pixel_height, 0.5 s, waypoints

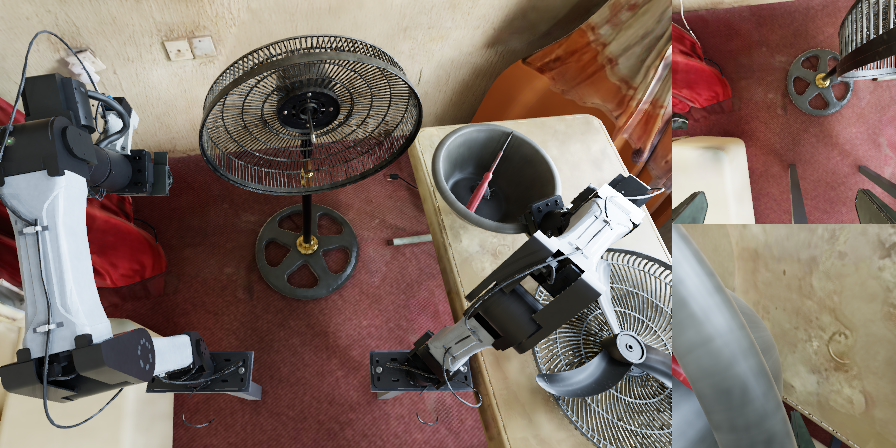R 412 708 381, -13 85 50, 36 51 -78, 20. L -328 540 370, -2 89 45, 100 0 4, 92. Camera 842, 1 88 47, 100 -1 0

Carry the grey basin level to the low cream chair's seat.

R478255122503461501480 L141180302
